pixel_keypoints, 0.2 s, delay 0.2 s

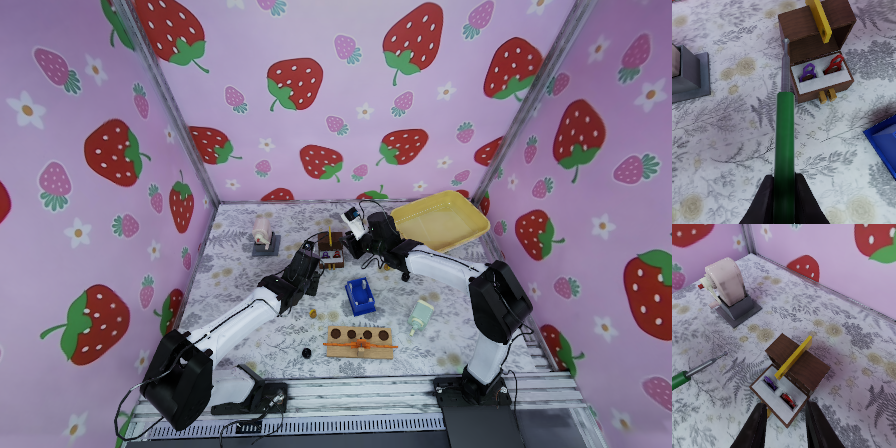R 32 44 913, -64 -13 76, 70 -50 51, 27. L -95 160 870, 6 -2 100, 97 22 -5, 13. Camera 911, 0 -64 -77

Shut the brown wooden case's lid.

R506520513490514546506509532 L429588541449580531445574533
